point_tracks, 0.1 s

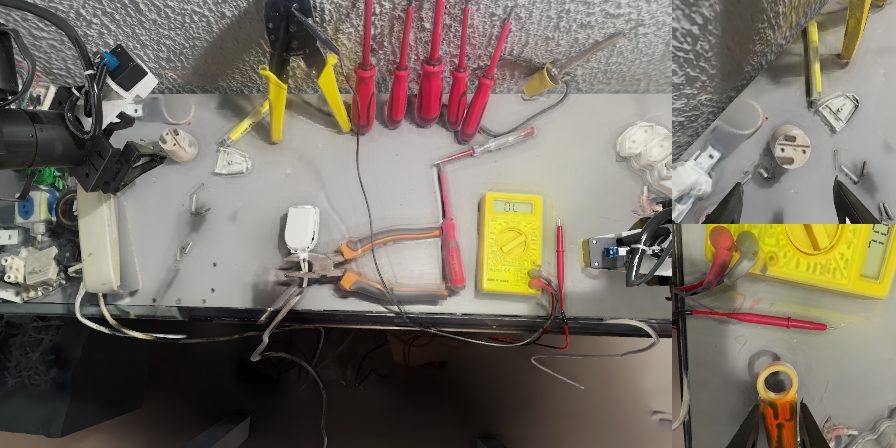R 343 34 554, -19 9 98, -5 -100 8, 27. L -239 -102 578, 45 -15 88, 65 73 -21, 61. Camera 609, -5 -21 -98
0: (731.4, 249.0, 0.437)
1: (630.4, 272.9, 0.552)
2: (626.6, 233.2, 0.556)
10: (43.0, 139.1, 0.473)
11: (159.8, 163.6, 0.570)
12: (122.3, 117.6, 0.587)

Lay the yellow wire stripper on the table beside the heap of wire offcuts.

0: (741.1, 254.9, 0.428)
1: (634.9, 272.4, 0.544)
2: (631.3, 235.5, 0.546)
10: (43.0, 139.1, 0.472)
11: (159.9, 163.8, 0.569)
12: (122.2, 117.5, 0.587)
